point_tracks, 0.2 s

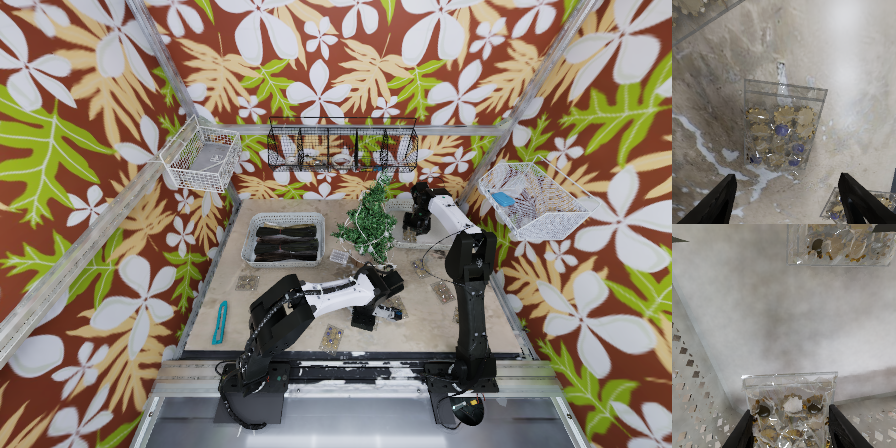R 323 34 925, -1 52 85, 97 22 -12, 52. L 90 308 725, -1 63 78, -23 76 -61, 70. Camera 800, 0 -63 -78
0: (420.4, 216.8, 0.823)
1: (402.3, 230.1, 0.930)
2: (419.1, 233.8, 0.921)
10: (366.7, 303.0, 0.632)
11: (360.3, 329.1, 0.698)
12: (364.4, 302.0, 0.753)

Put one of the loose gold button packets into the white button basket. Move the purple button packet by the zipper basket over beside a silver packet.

0: (415.4, 221.6, 0.863)
1: (400.6, 234.6, 0.968)
2: (412.9, 237.5, 0.961)
10: (354.7, 300.2, 0.627)
11: (352.7, 327.5, 0.691)
12: (350.8, 299.8, 0.748)
